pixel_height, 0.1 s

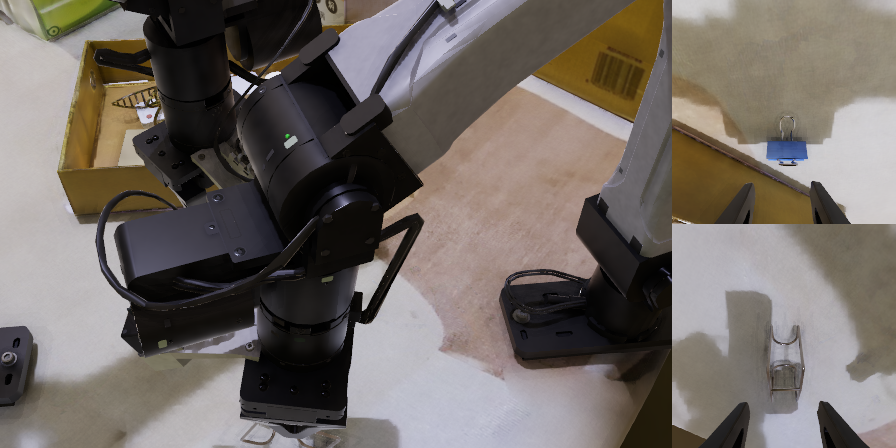R -32 488 245, -9 100 2, 7 -1 100, 52. L -113 497 442, -1 100 1, -75 0 -66, 41. Camera 566, 0 77 64, 100 1 0

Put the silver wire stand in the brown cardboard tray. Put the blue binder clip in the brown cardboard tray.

R293392080499500501499 L214201072500500500499
